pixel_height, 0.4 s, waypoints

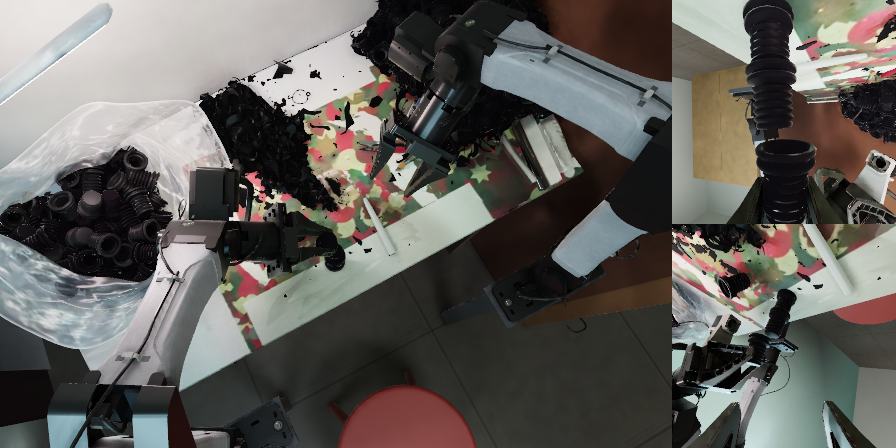R 85 618 255, -45 71 -54, 89 32 -33, 59. L -16 670 175, 88 46 12, -11 -5 99, 28. Camera 798, 0 96 29, 100 0 0

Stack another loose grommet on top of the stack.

R392181180500500500499 L331243129495502493496
